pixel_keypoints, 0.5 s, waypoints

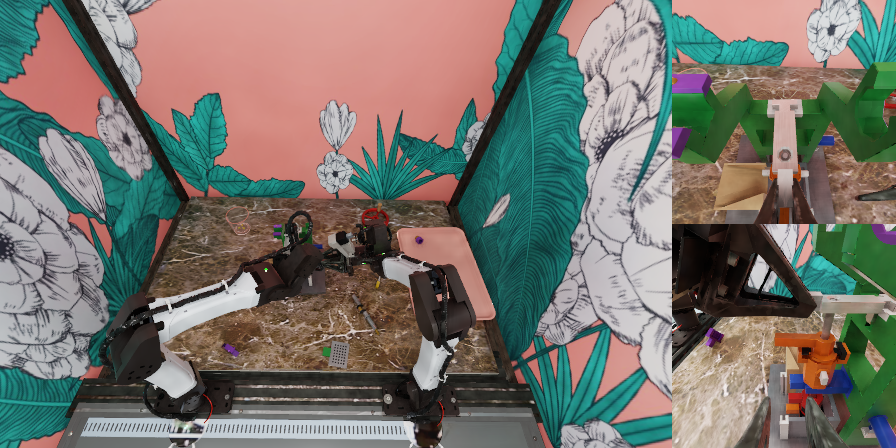R -42 109 868, -99 13 8, -5 -77 63, 25. L -119 77 838, -6 -35 93, 100 -4 5, 10. Camera 910, 2 -63 -78

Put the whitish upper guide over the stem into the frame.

R525547500486561503486547497 L457572506464541505456542506
